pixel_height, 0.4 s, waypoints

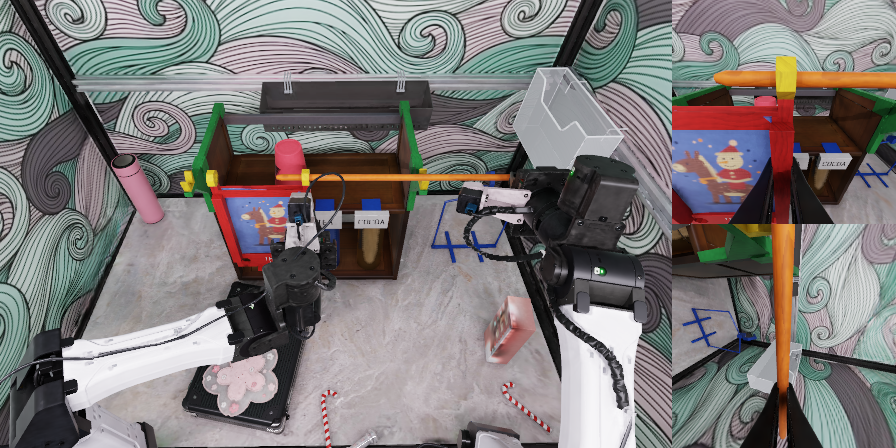R 283 425 455, 1 30 95, 1 -95 30, 9. L -55 503 447, 0 2 100, 100 0 0, 17. Camera 880, -1 76 65, 100 1 0

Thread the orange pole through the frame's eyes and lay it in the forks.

R494179458502507501491 L296219375500501499483
